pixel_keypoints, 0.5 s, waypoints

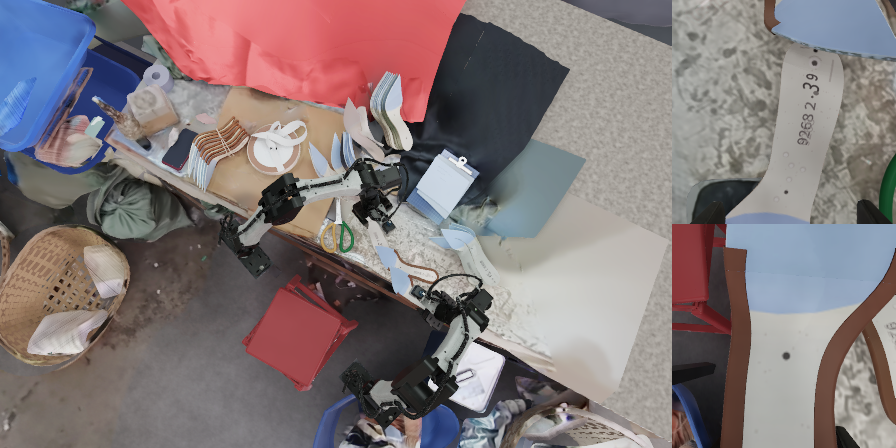R 272 247 1247, -43 -9 90, 57 -80 19, 45. L 127 -13 1300, 22 56 80, -85 52 -13, 66. Camera 1344, 0 -23 -97

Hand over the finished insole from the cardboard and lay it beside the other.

R612634500584623503588615496 L535468509524507514549491512
